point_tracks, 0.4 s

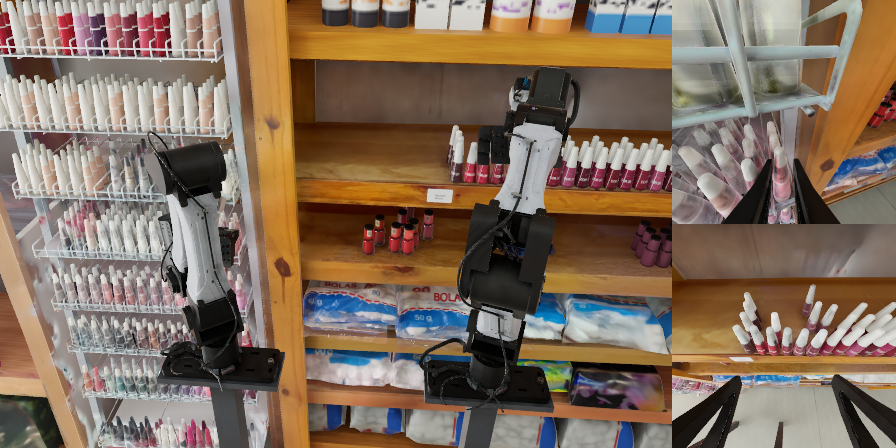R 321 -132 1032, 5 1 100, 100 5 -5, 95. L -227 20 1203, 33 -34 88, 94 19 -29, 23. Camera 749, 0 -85 -53
0: (529.5, 142.4, 0.912)
1: (479.0, 150.9, 1.035)
2: (542.1, 153.7, 1.028)
10: (199.6, 255.0, 1.097)
11: (239.3, 235.2, 1.196)
12: (221.4, 231.4, 1.209)

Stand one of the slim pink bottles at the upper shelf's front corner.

10: (199.3, 254.1, 1.100)
11: (238.2, 234.1, 1.200)
12: (220.4, 230.8, 1.212)
